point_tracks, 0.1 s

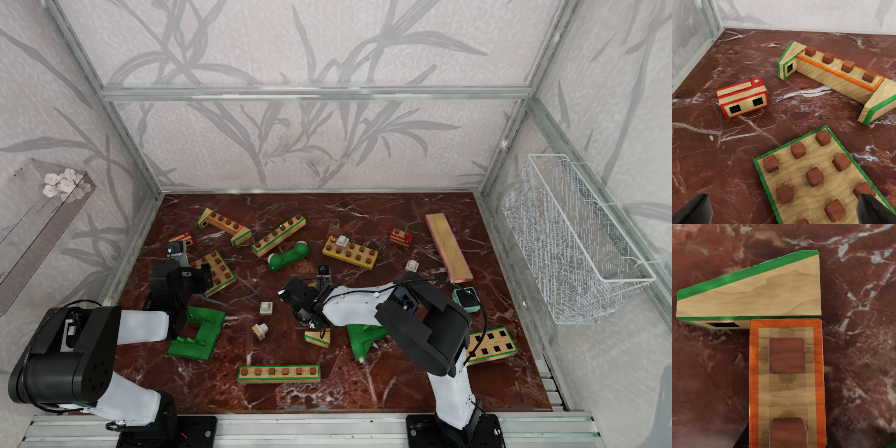R -30 229 926, 3 16 99, 100 1 -3, 31. L -393 116 930, -18 -39 90, 98 -12 14, 83. Camera 876, -1 -64 -77
0: (321.8, 313.5, 0.807)
1: (315.2, 309.1, 0.926)
2: (334.3, 309.4, 0.925)
10: (179.8, 292.1, 0.822)
11: (209.8, 264.3, 0.938)
12: (170.0, 269.5, 0.923)

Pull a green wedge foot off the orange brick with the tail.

0: (322.6, 309.5, 0.789)
1: (321.5, 308.0, 0.907)
2: (329.1, 307.9, 0.906)
10: (182.6, 296.0, 0.793)
11: (221.7, 270.6, 0.904)
12: (183.2, 269.4, 0.905)
